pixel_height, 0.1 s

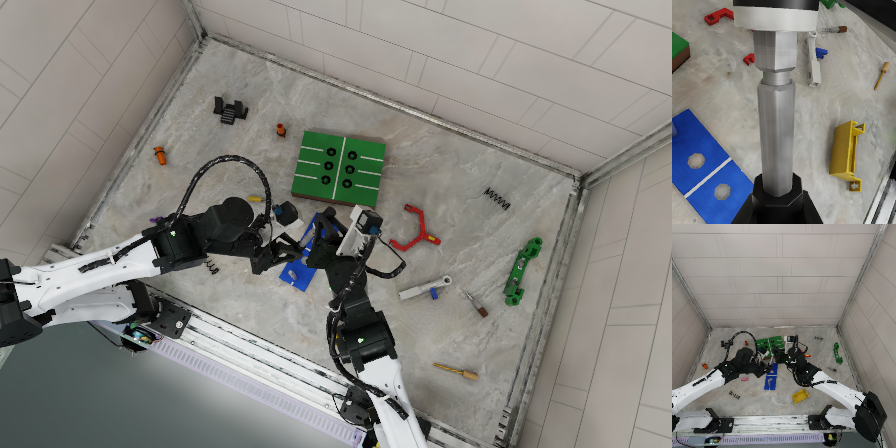R -19 734 204, -27 29 92, -78 -62 -4, 21. L -82 812 161, 79 61 0, 27 -35 -90, 22. Camera 1012, 0 97 26, 100 0 0

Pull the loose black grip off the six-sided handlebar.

R329215293498497499479 L295250195500499501478
